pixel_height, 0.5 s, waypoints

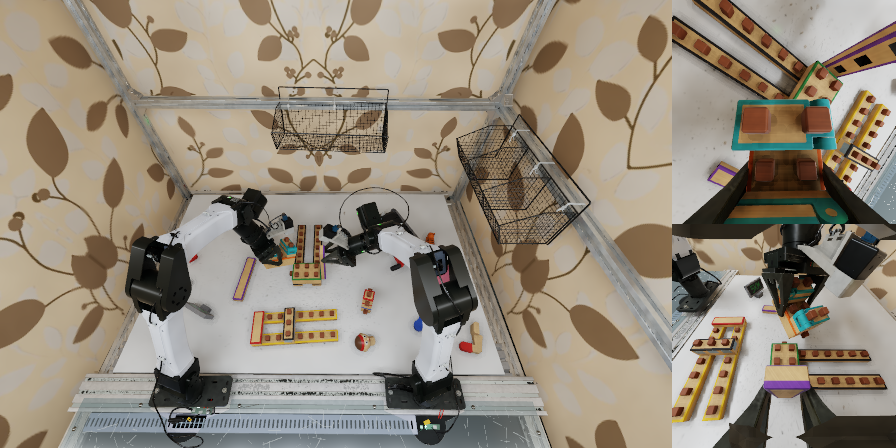R -35 725 459, -87 49 -2, -2 0 100, 31. L -197 754 477, 37 93 -2, 53 -24 -81, 63. Camera 867, 0 78 63, 100 0 0

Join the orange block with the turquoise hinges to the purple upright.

R325255142500500500475 L287252163537557462476
